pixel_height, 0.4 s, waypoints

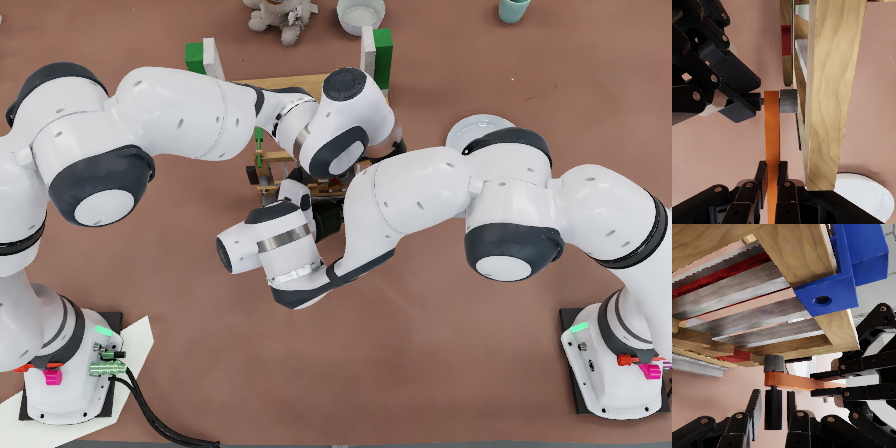R 63 1146 580, 76 37 54, 42 -91 3, 25. L 127 1118 608, 35 94 3, -5 -1 100, 12. Camera 1232, -1 91 41, 100 1 0

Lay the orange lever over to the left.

R362209104498491496501 L404178114500500500488
